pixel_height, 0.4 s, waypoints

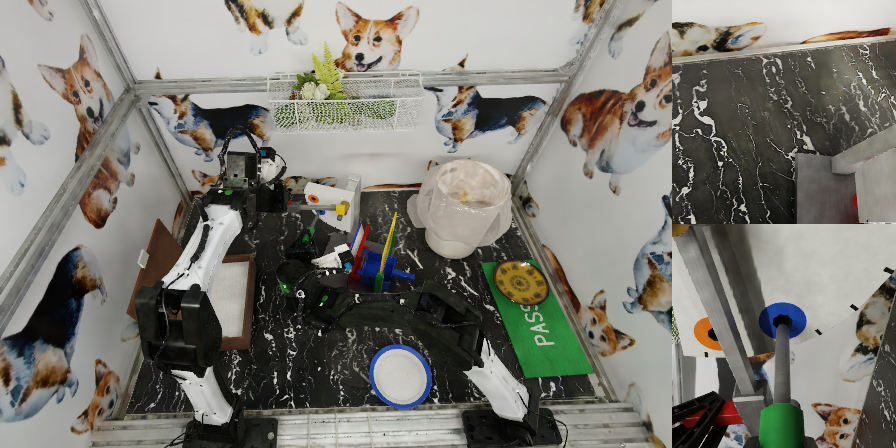R -79 677 517, 4 5 100, 13 99 -5, 18. L -137 630 609, 38 63 68, 92 -26 -28, 14. Camera 894, -1 77 63, 100 1 0

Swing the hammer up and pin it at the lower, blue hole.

R309235217500499500482 L285196264500500500486
